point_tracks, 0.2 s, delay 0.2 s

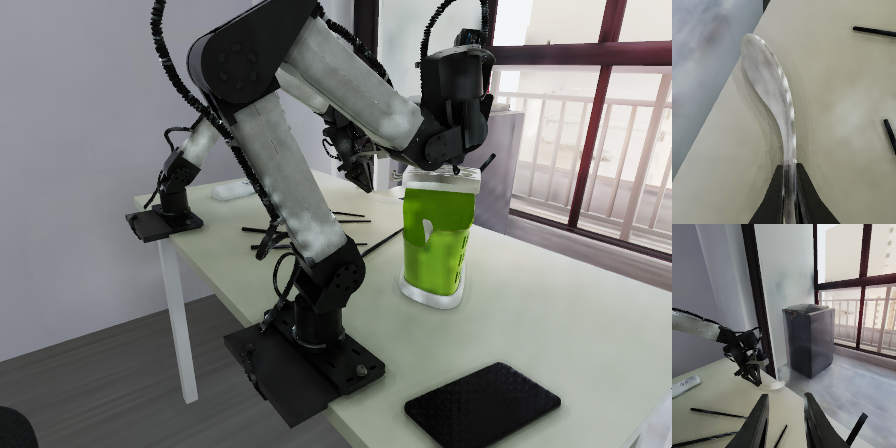R 188 -208 708, 12 -47 88, 99 13 -6, 27. L 91 -98 1155, 48 87 -11, -52 17 -84, 10. Camera 362, 0 -93 -36
0: (457.5, 118.3, 0.603)
1: (433.7, 99.0, 0.709)
2: (461.7, 102.0, 0.706)
10: (348.2, 151.3, 1.169)
11: (366.6, 189.0, 1.143)
12: (371.5, 187.9, 1.168)

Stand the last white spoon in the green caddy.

0: (433.7, 95.7, 0.589)
1: (399.6, 100.2, 0.705)
2: (427.3, 96.2, 0.705)
10: (356.2, 121.0, 1.122)
11: (378.3, 156.9, 1.088)
12: (381.2, 158.0, 1.111)
